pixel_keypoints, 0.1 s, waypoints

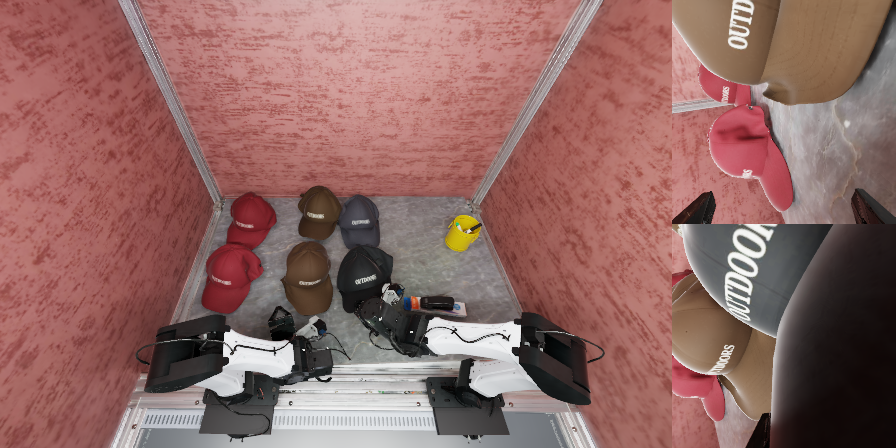R 69 248 823, -44 -10 89, 56 75 36, 6. L -160 288 810, -29 -39 87, 14 89 44, 80. Camera 890, 1 -63 -77

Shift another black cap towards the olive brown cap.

R543643522520609519522616516 L452691499451663502443622497
